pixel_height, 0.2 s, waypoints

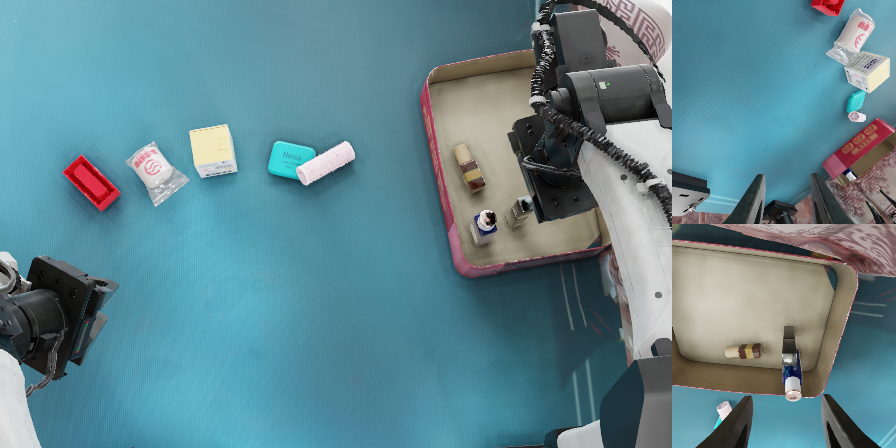R 218 906 257, 2 100 2, 28 1 -96, 49. L -239 906 132, 34 89 31, 36 -43 83, 33. Camera 1058, 0 97 23, 100 0 0

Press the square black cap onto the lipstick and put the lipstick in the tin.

R542185154498500500500 L101302152500500500501
